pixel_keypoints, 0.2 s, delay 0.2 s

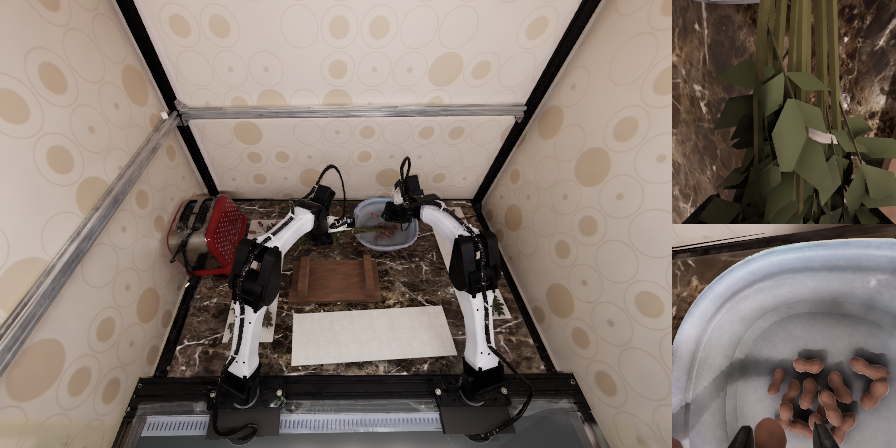R 198 -32 1049, -30 11 95, 95 13 28, 34. L -43 32 991, 12 27 95, 12 95 -29, 74. Camera 896, 0 -64 -77

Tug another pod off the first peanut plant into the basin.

R568479496543485495559488498 L482500500490530502487497498
